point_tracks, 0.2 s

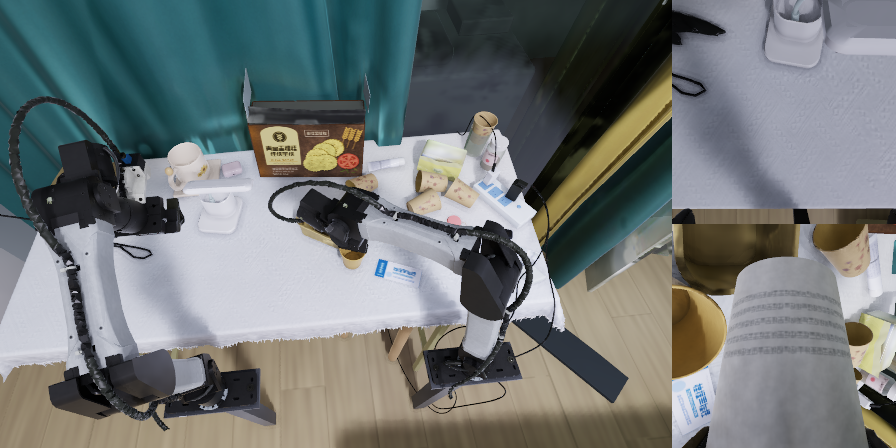R 65 1 861, 27 -7 96, 20 -97 -13, 70. L -354 -5 715, -1 8 100, 99 -10 2, 93. Camera 914, -2 -53 -84
0: (352.1, 228.7, 0.746)
1: (359.4, 242.6, 0.867)
2: (367.4, 205.8, 0.855)
10: (121.2, 214.9, 0.595)
11: (185.1, 218.4, 0.716)
12: (127.4, 224.2, 0.714)

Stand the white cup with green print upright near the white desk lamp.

0: (340.6, 231.6, 0.739)
1: (357.0, 242.0, 0.857)
2: (354.5, 204.9, 0.847)
10: (121.2, 214.9, 0.595)
11: (185.1, 218.4, 0.716)
12: (127.4, 224.1, 0.714)
